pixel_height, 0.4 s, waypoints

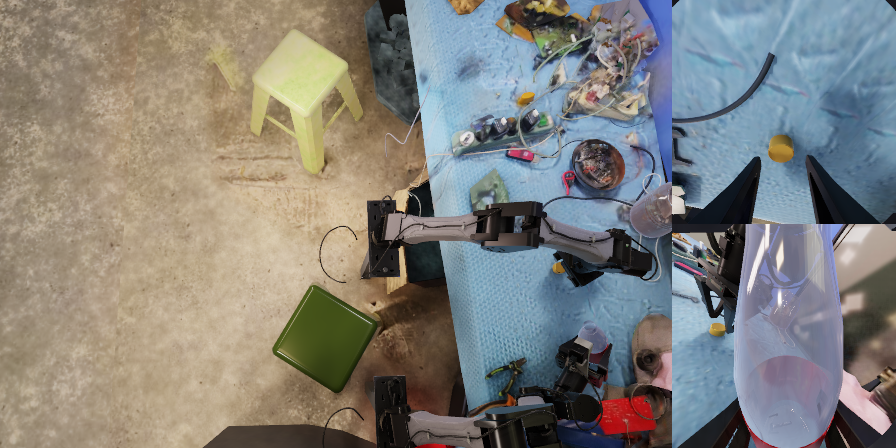R 618 1198 -17, 60 8 79, 68 -56 -47, 60. L 594 1256 172, 3 100 0, 49 -1 -87, 50. Camera 1290, 0 97 22, 100 0 0

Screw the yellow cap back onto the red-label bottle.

R595342092500500500493 L561268016501500504499
